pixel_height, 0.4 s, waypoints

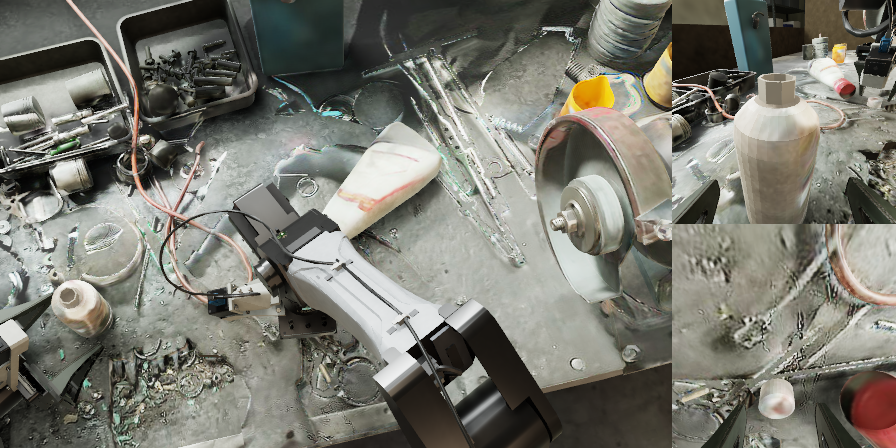R -39 872 241, -2 100 4, -11 -4 99, 49. L -330 849 212, 68 7 73, 73 4 -69, 91. Camera 903, 0 92 38, 100 0 0

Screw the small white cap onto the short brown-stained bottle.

R309313018497500496499 L082318043499501501501
